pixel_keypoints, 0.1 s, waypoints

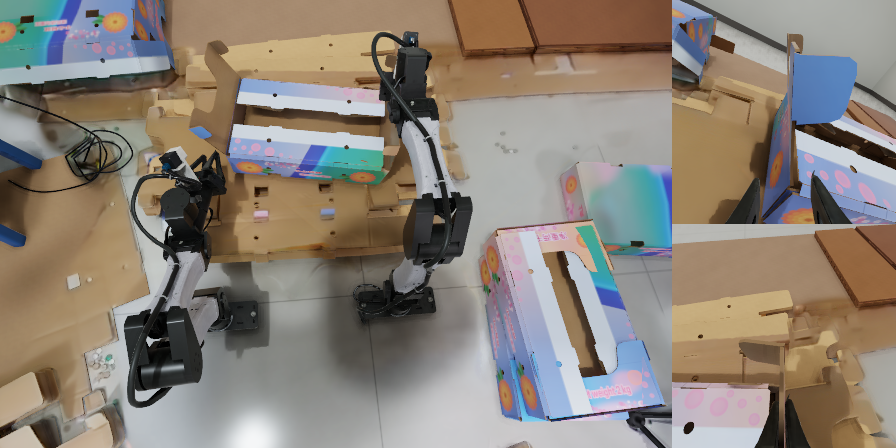R 153 -360 927, 4 -61 79, 100 7 1, 3. L -302 -157 904, 9 -90 43, 92 -9 -39, 34. Camera 1017, 3 -36 -93

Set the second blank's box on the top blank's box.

R567306500558281500565282500 L362466495385398492366404496
